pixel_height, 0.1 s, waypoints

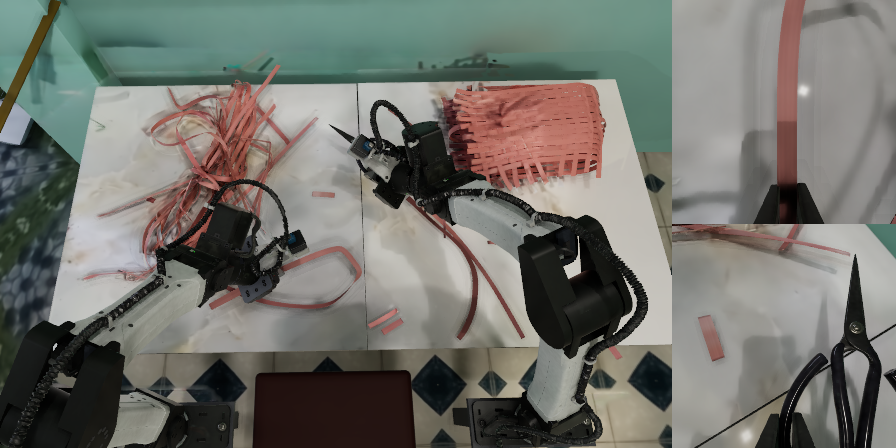R 70 826 431, -56 69 46, 49 -17 85, 8. L -110 851 238, 45 87 20, 41 0 -91, 11. Camera 888, 0 93 36, 100 0 0

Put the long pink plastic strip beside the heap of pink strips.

R367169039502503504492 L276275018499502502494
